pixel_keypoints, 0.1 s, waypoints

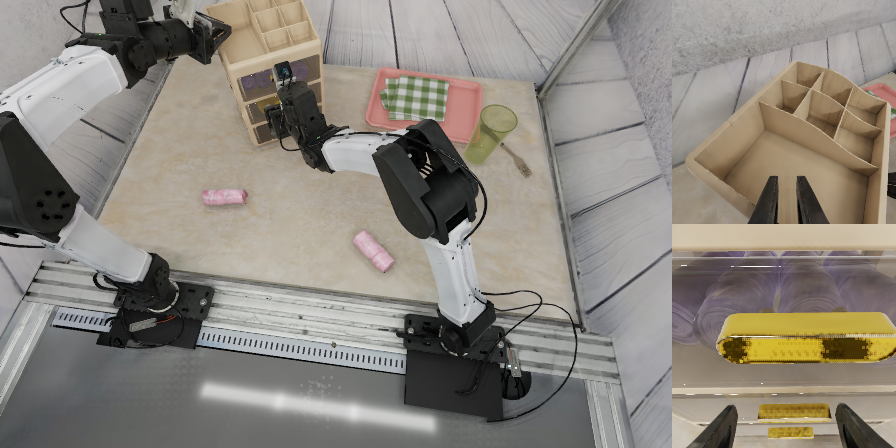R -120 -281 763, -38 -62 68, 91 -37 17, 72. L -226 -388 644, 55 -54 64, 81 54 -23, 13. Camera 708, 0 -42 -91

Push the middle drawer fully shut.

R468361511433339511473320512 L339235522394226526384218524
